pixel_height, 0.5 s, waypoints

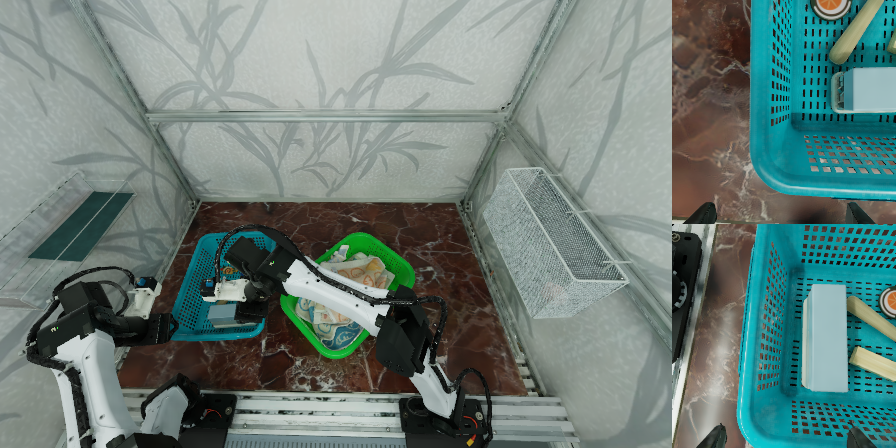R -243 634 267, -57 82 -6, -10 0 100, 61. L -445 660 229, -2 92 39, 100 -1 6, 65. Camera 820, -2 77 64, 100 2 0

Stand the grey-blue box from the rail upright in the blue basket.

R243308182500500499501 L161328160500500500501
